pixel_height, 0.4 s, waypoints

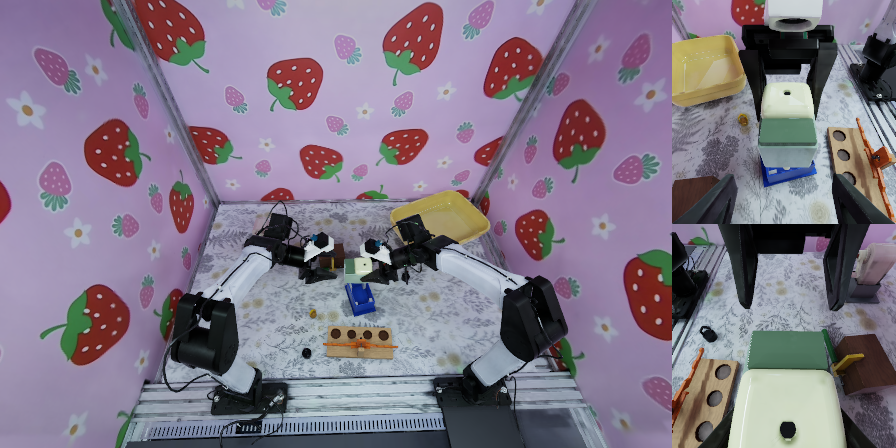R 84 722 425, -85 52 -3, -3 0 100, 55. L -11 697 426, 91 42 2, 2 0 -100, 68. Camera 911, 0 77 64, 100 0 0

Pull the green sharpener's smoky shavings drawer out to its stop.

R364270188499501499490 L340265213499499499501
